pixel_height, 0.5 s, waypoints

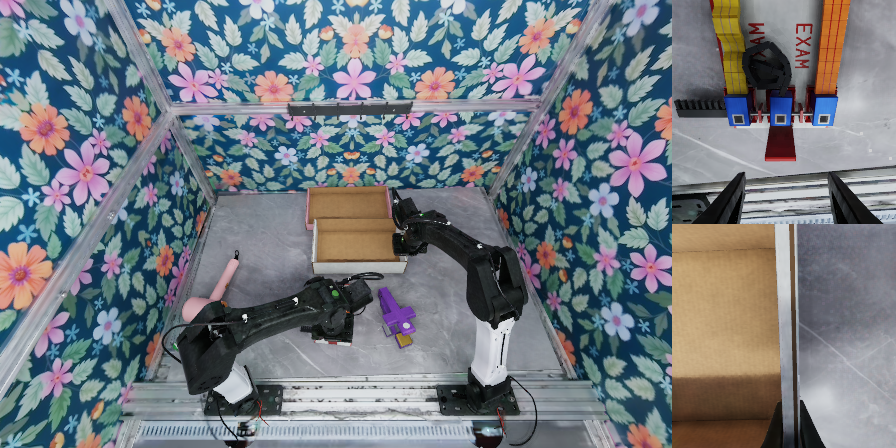R 216 847 533, 0 96 26, 100 0 -1, 10. L -19 827 250, 3 100 0, 99 -3 -10, 59. Camera 910, -1 79 61, 100 2 0

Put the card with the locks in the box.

R404251063500500500490 L332335079501500503501
